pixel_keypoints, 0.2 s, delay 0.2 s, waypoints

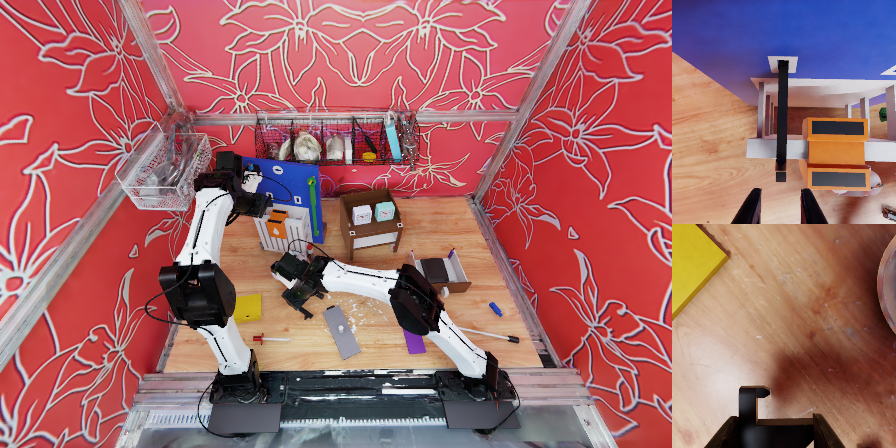R -133 237 876, -36 47 80, 59 -55 59, 45. L -247 -45 840, 9 17 98, 98 14 -12, 23. Camera 862, -1 -66 -75

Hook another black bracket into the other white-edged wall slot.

R495556449475578466481575436 L421462444447475451429475453
